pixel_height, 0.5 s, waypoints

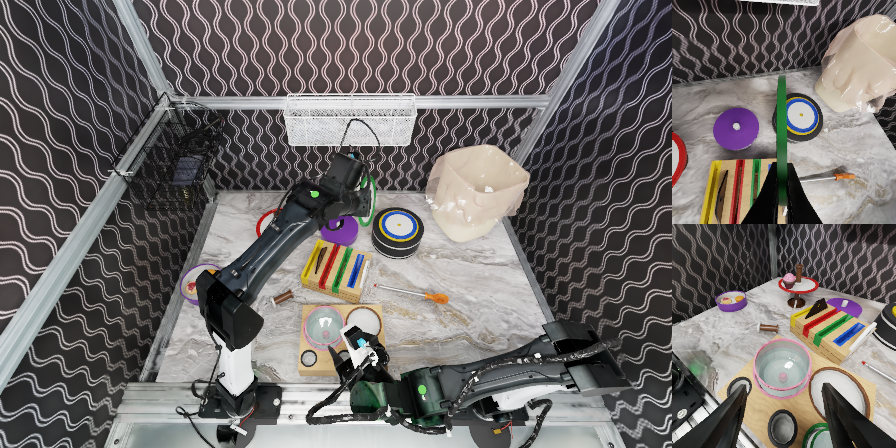R 12 701 226, -53 35 77, 82 0 57, 66. L 56 566 538, 38 66 64, 92 -22 -32, 6. Camera 870, -1 77 63, 100 1 0

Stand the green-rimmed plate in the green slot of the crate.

R344342168500500500501 L344228255482501530494
